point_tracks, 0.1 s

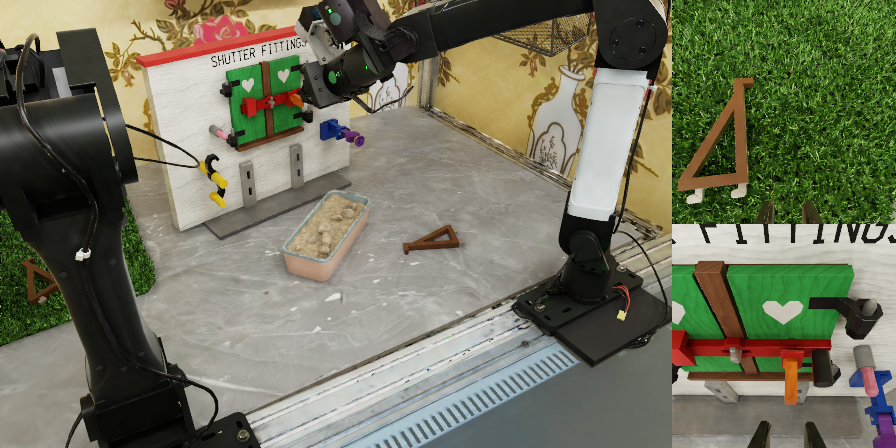R -43 -215 883, -54 7 84, 78 -35 52, 19. L -382 25 780, -52 32 79, 61 -51 61, 17. Camera 545, 0 -83 -56
0: (350.7, 71.6, 0.782)
1: (300.7, 97.0, 0.873)
2: (319.6, 91.6, 0.894)
10: (86.5, 213.1, 0.685)
11: (85.7, 234.4, 0.791)
12: (62.8, 247.8, 0.768)

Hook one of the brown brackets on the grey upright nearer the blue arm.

0: (353.6, 71.1, 0.779)
1: (304.6, 97.3, 0.871)
2: (323.4, 91.9, 0.891)
10: (78.3, 215.7, 0.687)
11: (74.3, 243.1, 0.788)
12: (51.6, 256.6, 0.763)
